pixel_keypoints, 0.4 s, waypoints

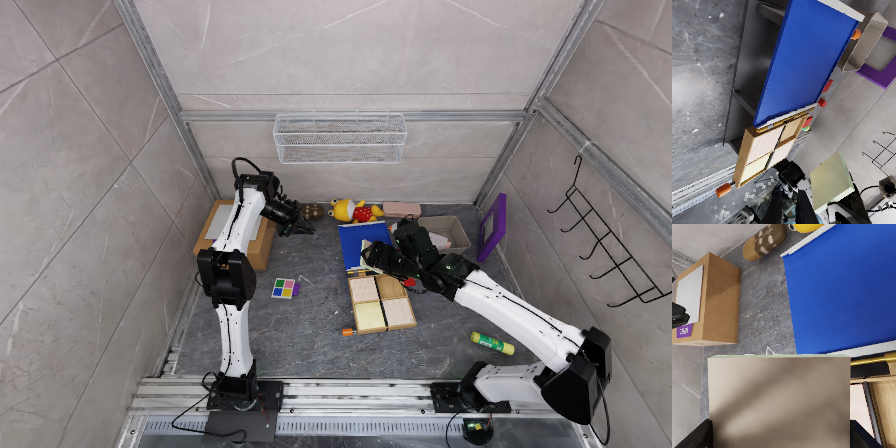R 110 96 763, -49 -1 87, 79 41 45, 76. L -76 19 841, 77 44 46, 60 -76 -27, 7. Camera 892, 0 -65 -76

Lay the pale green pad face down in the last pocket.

R568562559547582580566581529 L429466537459489569455491572
